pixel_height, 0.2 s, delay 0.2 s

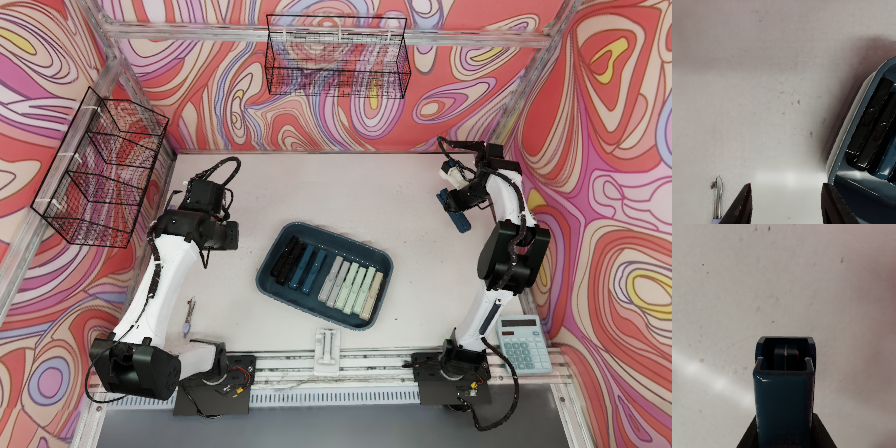R 366 857 592, -22 94 25, 88 9 46, 25. L -258 777 428, -1 91 40, 100 0 2, 44. Camera 980, 2 85 52, 100 -3 0

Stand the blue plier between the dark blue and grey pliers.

R436207144506518496484 L225239203500500500501
